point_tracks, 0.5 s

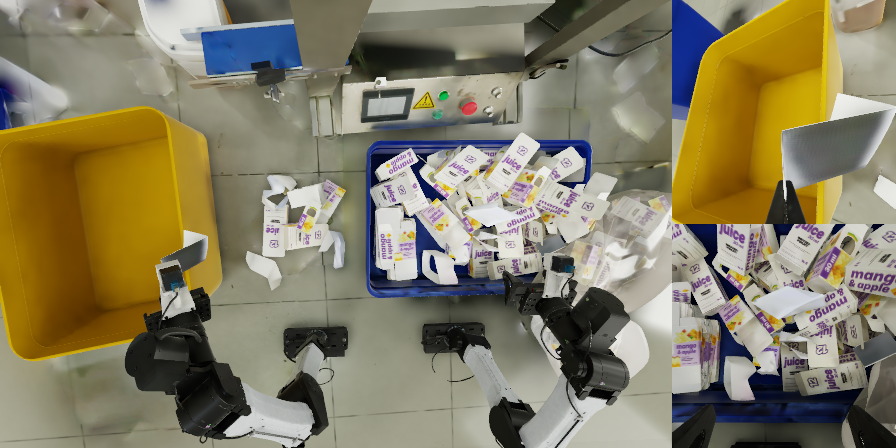R 437 118 796, -6 -54 84, 100 -2 6, 95. L -312 107 642, -53 -63 57, 82 -23 52, 1. Camera 1063, 6 11 -99
0: (558.1, 315.5, 0.695)
1: (502.5, 276.2, 0.792)
2: (550.6, 274.9, 0.799)
10: (186.0, 334.3, 0.573)
11: (173.6, 280.2, 0.647)
12: (161.4, 283.8, 0.636)

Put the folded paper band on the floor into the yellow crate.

10: (153.5, 319.6, 0.586)
11: (136.4, 268.4, 0.650)
12: (124.8, 273.5, 0.640)
